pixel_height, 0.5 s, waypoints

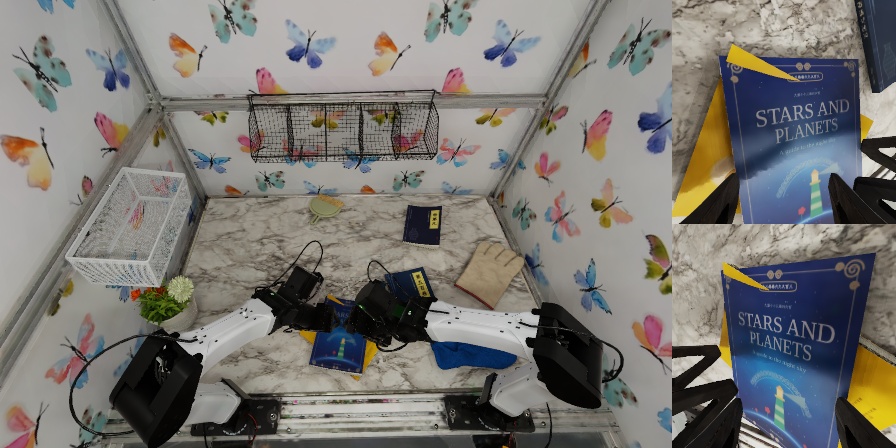R 54 802 310, -45 86 24, 86 49 -16, 66. L -30 808 332, 50 85 18, 86 -45 -24, 65. Camera 878, 0 77 64, 100 0 0

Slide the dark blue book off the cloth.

R389316111497494486499 L326310111495489510501
